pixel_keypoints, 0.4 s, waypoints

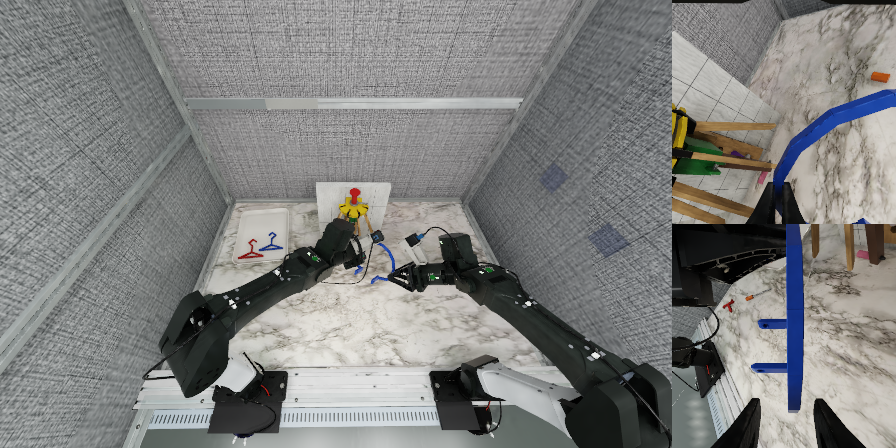R 171 151 662, -80 16 58, 57 -11 82, 39. L 81 61 704, 58 -13 81, 40 91 -13, 7. Camera 796, 0 -64 -77

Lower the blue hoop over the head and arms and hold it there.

R600573507554578515560570502 L504543500527533501525525499
